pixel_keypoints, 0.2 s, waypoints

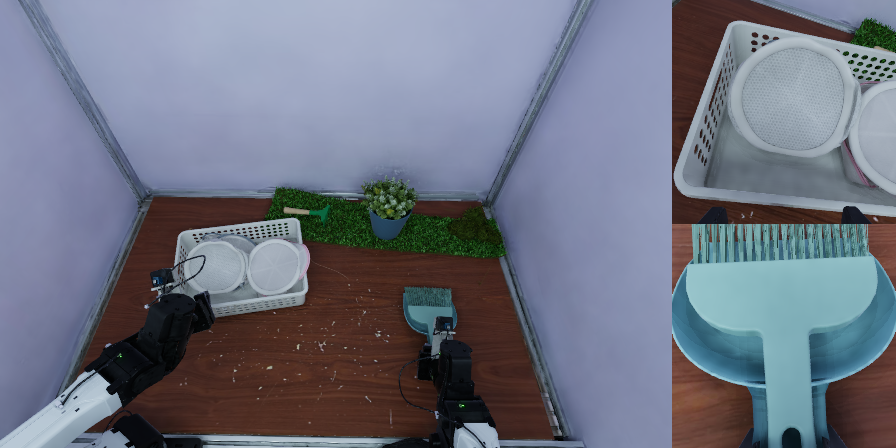R 235 298 887, 6 -17 98, 100 6 -5, 30. L -315 167 811, -9 -33 94, 96 -28 0, 59. Camera 907, 0 -63 -77

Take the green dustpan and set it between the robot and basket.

R610727495590683496607684496 L341662500374606500342619500
